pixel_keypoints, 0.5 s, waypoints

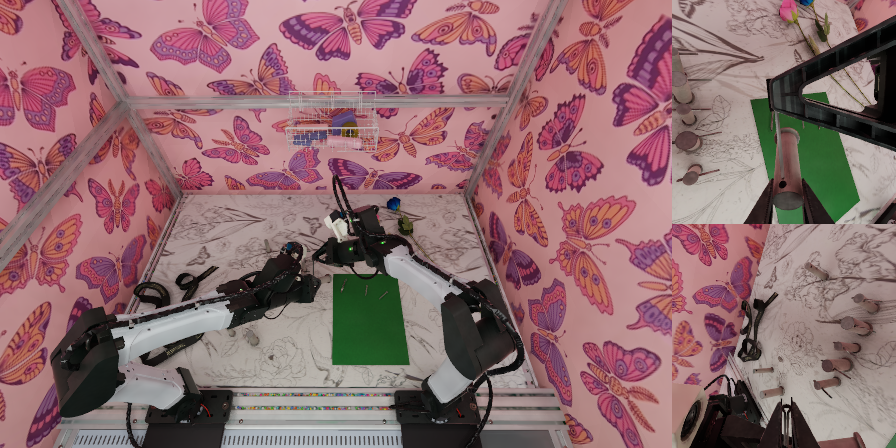R -53 89 820, -83 19 53, 56 23 80, 6. L -55 157 809, 55 -1 84, 83 -10 -55, 19. Camera 882, -1 -63 -78

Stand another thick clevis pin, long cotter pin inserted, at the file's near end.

R520546503480554509484555501 L449601500482588506477588493
